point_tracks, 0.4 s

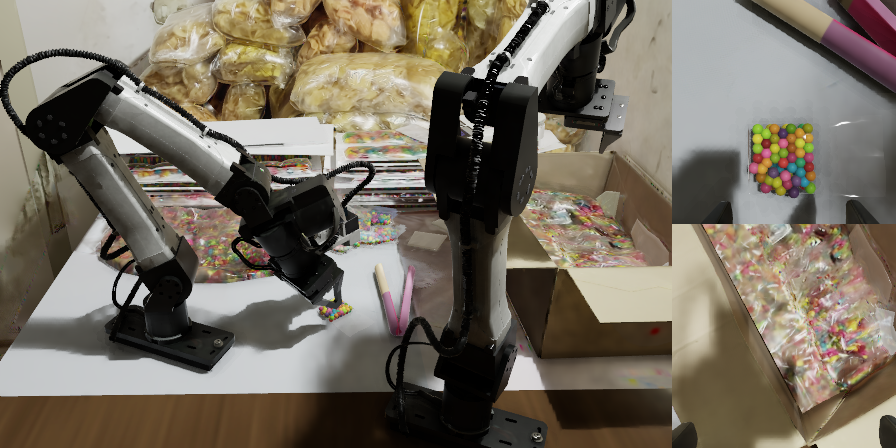R 319 -118 899, 21 56 80, 91 18 -37, 94. L -20 110 1034, 40 60 69, 63 37 -68, 58. Camera 642, 0 -88 -48
0: (571.9, 75.1, 0.803)
1: (523.2, 134.1, 0.920)
2: (608.5, 145.2, 0.878)
10: (289.9, 250.0, 0.950)
11: (338.8, 303.9, 1.007)
12: (308.7, 282.4, 1.060)

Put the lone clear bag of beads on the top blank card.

10: (293.3, 250.6, 0.953)
11: (343.8, 303.2, 1.008)
12: (314.1, 282.4, 1.062)
